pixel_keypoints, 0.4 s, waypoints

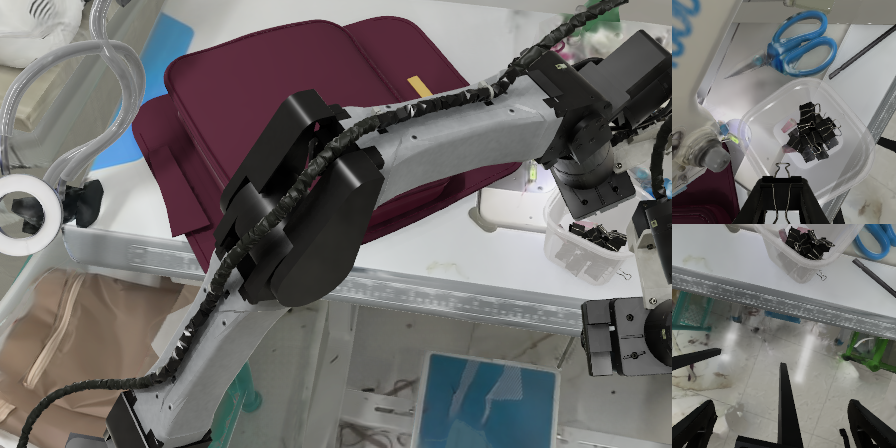R 282 105 746, 0 17 99, 100 -6 1, 93. L 279 -43 871, 39 21 90, 30 89 -34, 24. Camera 821, 0 -58 -82

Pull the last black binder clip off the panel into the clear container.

R859663483740666484855652490 L745407537775488522757449526
